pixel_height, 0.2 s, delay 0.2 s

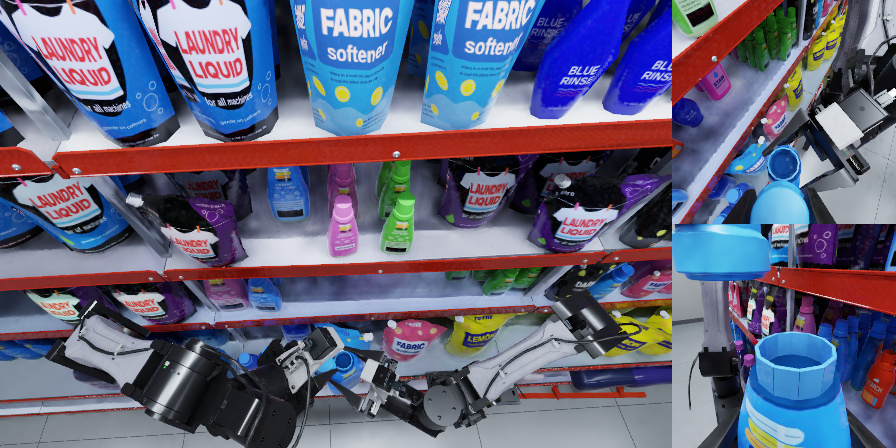R -8 714 146, -88 -2 47, 47 -3 88, 60. L -36 604 127, 67 62 41, 53 0 -85, 33. Camera 969, -2 84 54, 100 3 0

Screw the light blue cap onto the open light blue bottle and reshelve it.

R342366255500500500459 L327362362502500495496
